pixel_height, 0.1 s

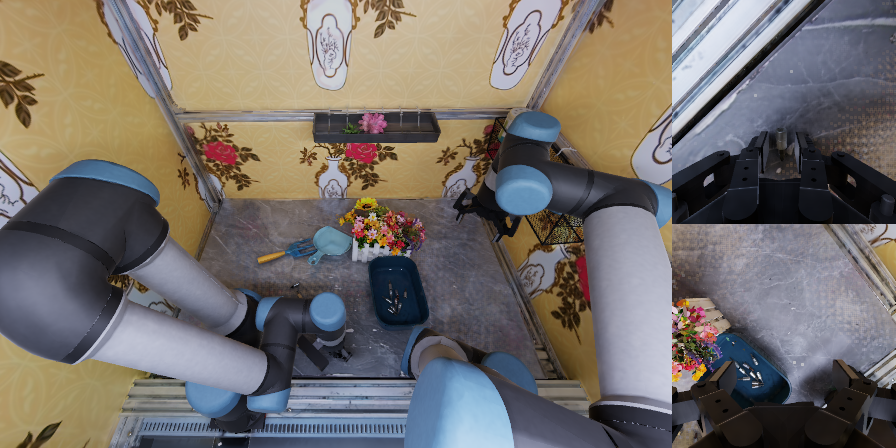R 350 562 446, 1 100 -1, 74 -1 -67, 85. L -27 856 240, 0 100 0, -73 0 68, 25. Camera 880, -1 77 64, 100 2 0

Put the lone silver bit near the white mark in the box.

L332350021500501500475
